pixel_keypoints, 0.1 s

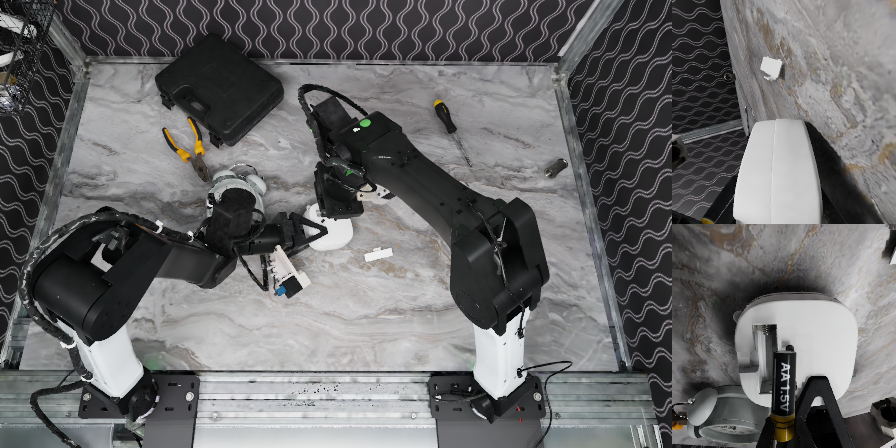R -20 -28 817, -31 39 87, 21 92 -34, 13. L -38 21 859, 89 -5 46, -41 38 83, 39. Camera 852, 1 -37 -93

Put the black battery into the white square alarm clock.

R509427499486463497488477504 L422522499478518483483512521
